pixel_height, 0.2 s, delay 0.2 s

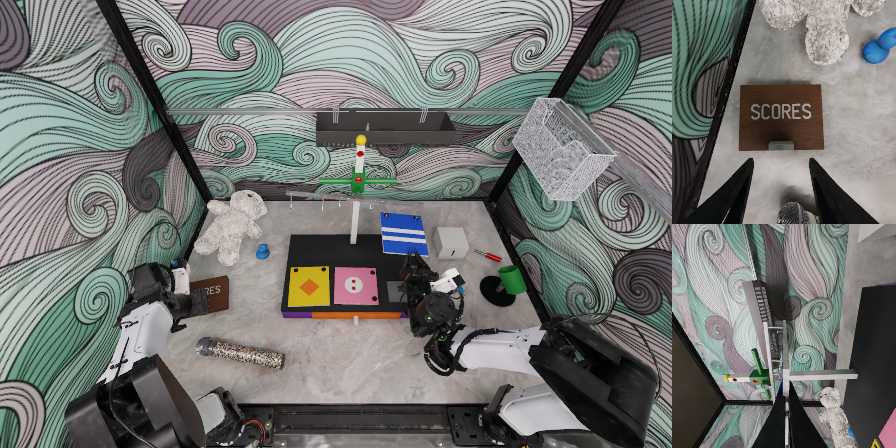R 195 574 396, 4 -10 99, -14 98 10, 5. L -385 706 323, -11 86 49, 97 -1 22, 57. Camera 792, 0 76 65, 100 0 0

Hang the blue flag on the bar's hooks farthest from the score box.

R412250213499499498515 L195302086500500500501
